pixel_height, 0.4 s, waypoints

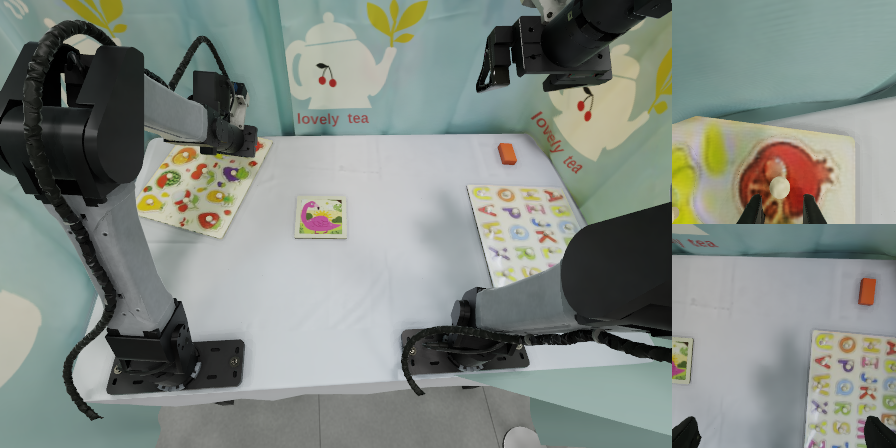R 252 266 400, -4 88 46, 100 1 7, 93. L -196 549 570, 10 75 65, 99 0 -15, 24. Camera 580, 2 84 54, 100 -3 0

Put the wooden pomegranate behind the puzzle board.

R517084313 L247143023501499500501
